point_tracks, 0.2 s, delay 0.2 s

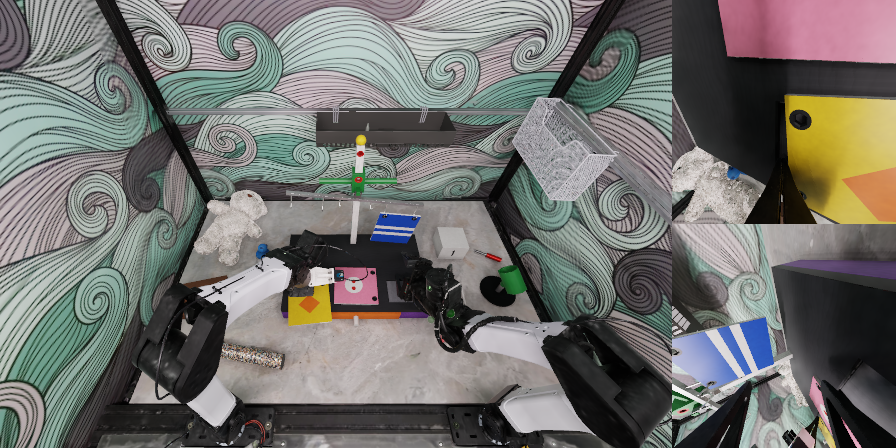R 191 119 783, -30 -45 84, -14 89 43, 75. L -94 165 809, -1 29 96, 4 96 -28, 0. Camera 792, 0 -65 -76
0: (427.3, 293.6, 0.682)
1: (407.2, 251.5, 0.762)
2: (399.1, 279.2, 0.803)
10: (299.2, 275.9, 0.694)
11: (304.2, 283.6, 0.806)
12: (304.1, 276.7, 0.812)

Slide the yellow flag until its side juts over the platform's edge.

0: (427.3, 293.6, 0.682)
1: (407.1, 251.6, 0.762)
2: (399.0, 279.2, 0.803)
10: (297.9, 276.0, 0.689)
11: (303.3, 283.6, 0.801)
12: (303.2, 276.7, 0.807)
